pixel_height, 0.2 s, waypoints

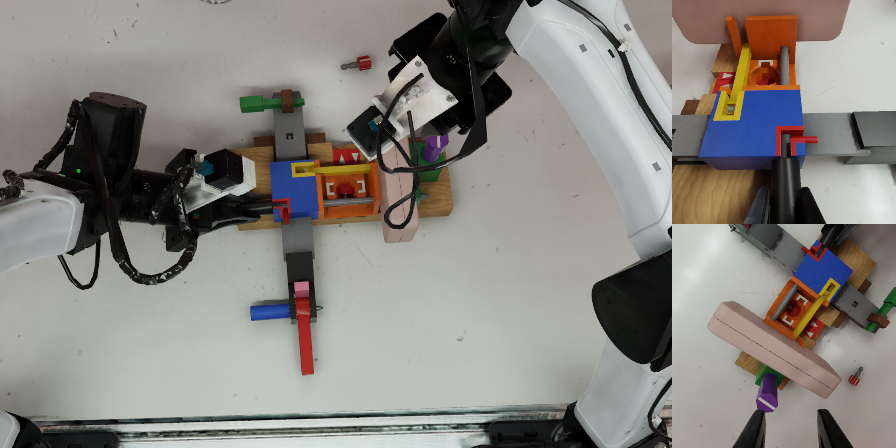R 106 649 322, -22 97 -4, -65 -12 75, 34. L -70 801 275, 86 50 8, 9 0 -100, 17. Camera 854, 4 95 31, 100 -4 0

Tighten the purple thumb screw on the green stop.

R447128162504497473501 L247208052500499500483
